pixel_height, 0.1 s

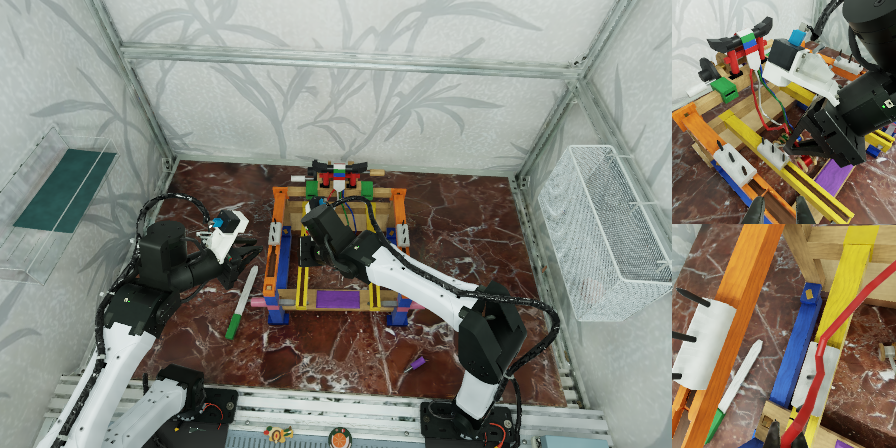R -67 778 473, -47 72 50, 88 37 29, 5. L -160 670 412, 70 37 61, 66 0 -75, 16. Camera 967, 0 82 57, 100 0 0

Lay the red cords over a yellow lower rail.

R293245208504498501499 L254247297500500500501
